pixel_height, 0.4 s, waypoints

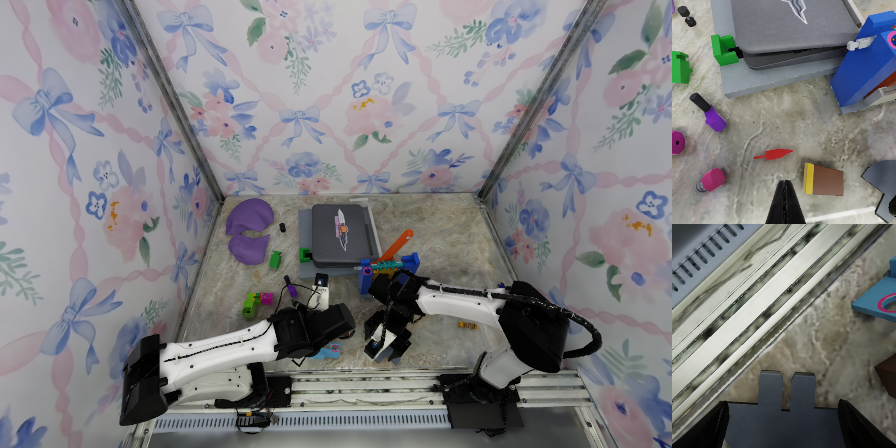R 122 843 219, -33 87 -37, -73 1 68, 79. L -40 741 297, 11 71 69, 99 1 -16, 0. Camera 900, 0 78 62, 100 0 0

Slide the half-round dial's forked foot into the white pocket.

R375353012500507500501 L322307160500500500500
